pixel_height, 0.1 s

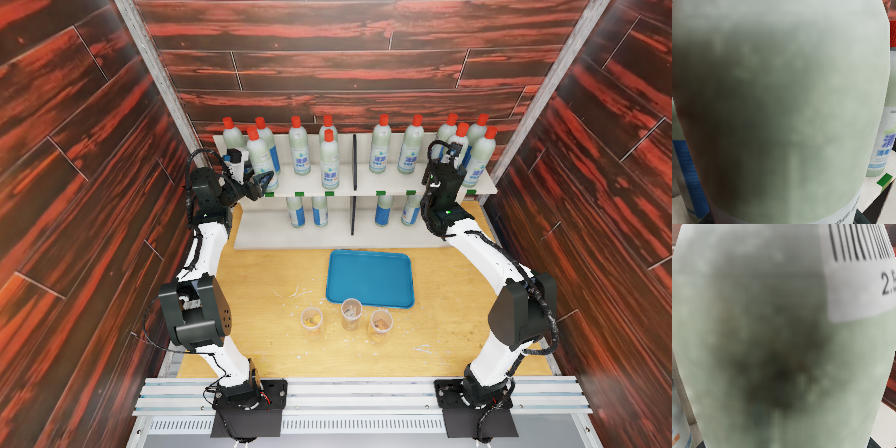R 329 510 639, 48 0 88, 88 0 -48, 58. L -221 524 631, 61 1 79, 79 -1 -61, 58. Camera 902, -1 78 63, 100 1 0

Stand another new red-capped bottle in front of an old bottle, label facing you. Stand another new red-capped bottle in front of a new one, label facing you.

R449162372497516499489 L262169362498512499488
